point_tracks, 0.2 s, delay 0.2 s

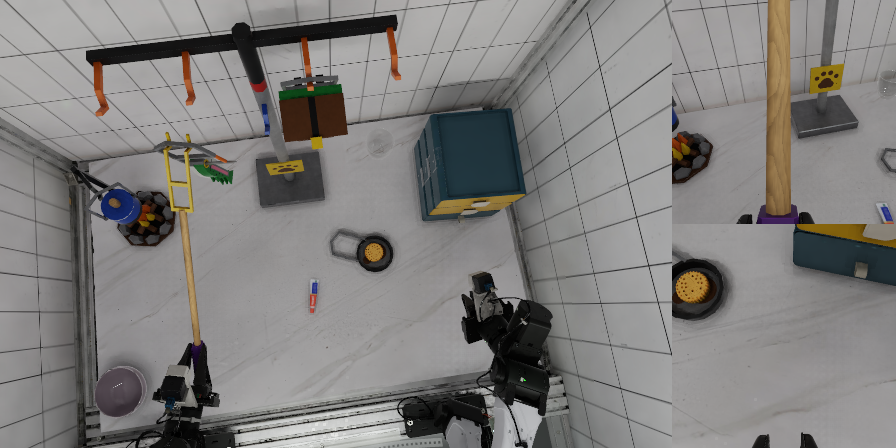R 286 159 960, -21 -44 87, 95 -30 7, 16. L -252 231 812, 6 -89 45, 100 8 2, 20. Camera 1164, 0 -19 -98
0: (498.7, 335.3, 0.856)
1: (461.3, 301.0, 0.959)
2: (477.1, 295.6, 0.961)
10: (182.5, 423.8, 0.757)
11: (208.1, 352.4, 0.812)
12: (186.0, 350.7, 0.811)

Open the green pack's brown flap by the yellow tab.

0: (498.8, 335.3, 0.855)
1: (461.3, 301.0, 0.959)
2: (477.4, 295.5, 0.961)
10: (175.7, 424.6, 0.735)
11: (190.2, 348.6, 0.774)
12: (173.6, 349.2, 0.775)
